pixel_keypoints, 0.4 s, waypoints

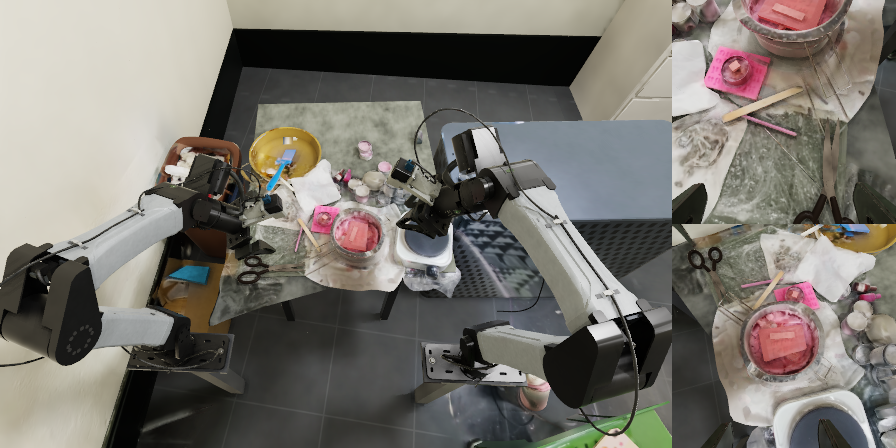R 139 -20 732, -59 18 79, 40 -78 48, 50. L -151 17 827, 62 26 74, 16 88 -44, 91. Camera 821, 0 -52 -86

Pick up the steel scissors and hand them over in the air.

R578468565529524529528483526 L366528569412588539421515535
